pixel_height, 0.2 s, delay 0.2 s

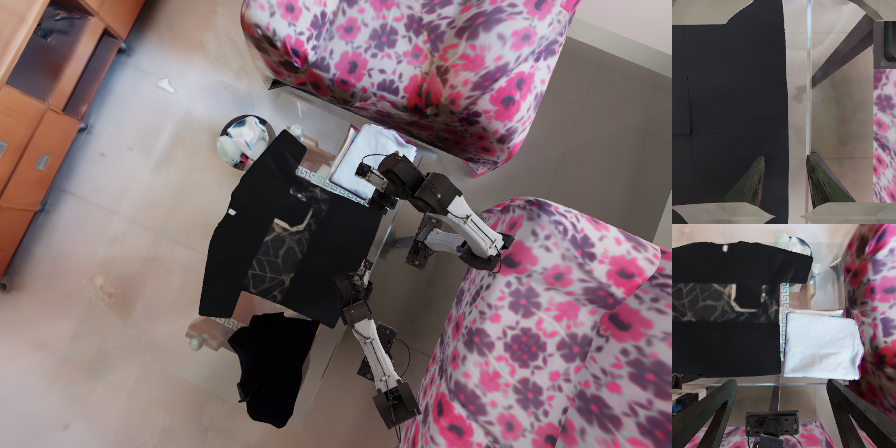R 114 855 173, -42 89 20, 43 0 90, 92. L 82 1099 -114, 18 91 37, 92 -2 -40, 46. Camera 1174, 0 100 8, 100 0 0

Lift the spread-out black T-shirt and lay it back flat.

L359274048500500500499
